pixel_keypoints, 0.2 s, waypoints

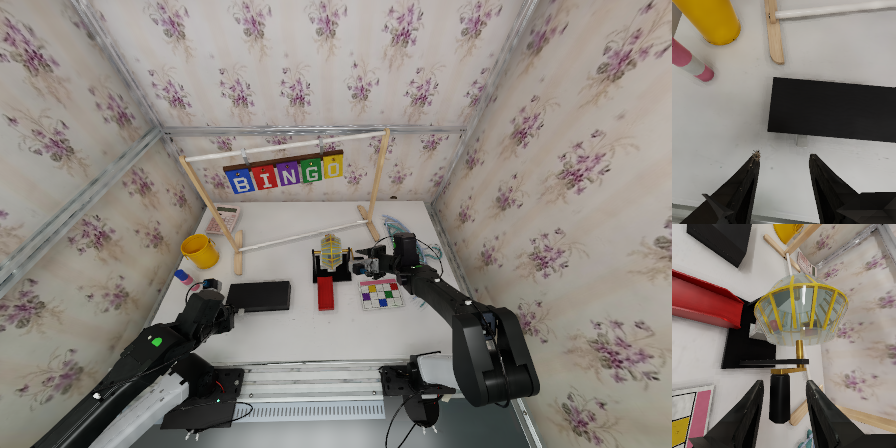R 80 118 756, -72 -5 69, -5 -99 -12, 44. L -346 271 671, -9 9 99, 99 -12 10, 52. Camera 791, 1 -64 -77

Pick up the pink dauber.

R553560500523566501523535499 L359641505394626502367629502
